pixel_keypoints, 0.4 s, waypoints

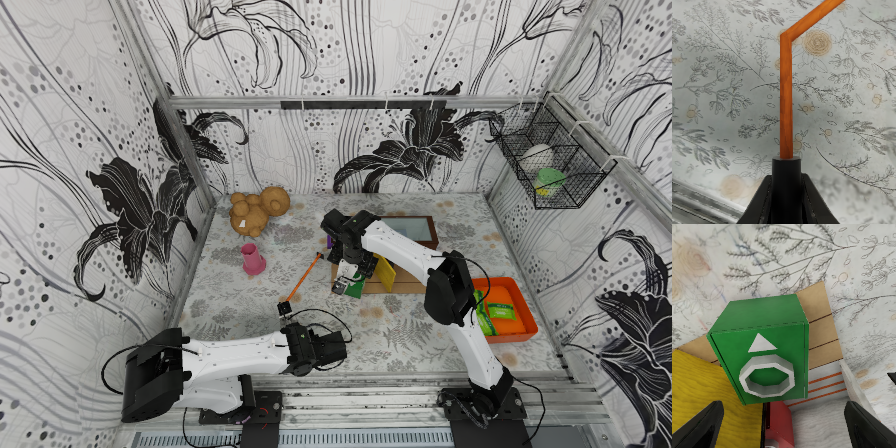R 49 131 934, 1 49 87, -90 -37 22, 88. L -112 314 818, -21 15 97, 93 -27 24, 17. Camera 908, 0 -64 -77

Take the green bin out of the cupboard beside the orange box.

R518543506536578500501558508 L462692500462673498455676502
